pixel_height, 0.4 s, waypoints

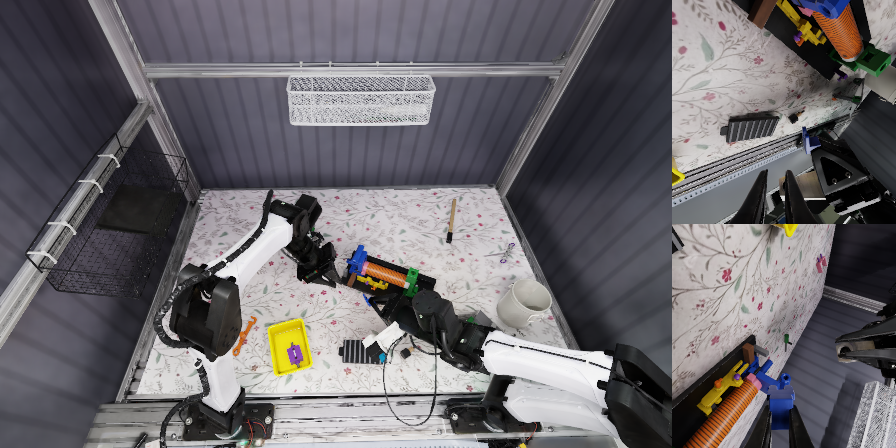R 96 738 352, -66 44 60, -48 -87 11, 15. L -2 711 396, 58 79 -22, 81 -53 25, 15. Camera 872, 0 78 63, 100 0 0

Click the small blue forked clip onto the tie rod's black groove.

R397306124468517498485 L337277145520522486499
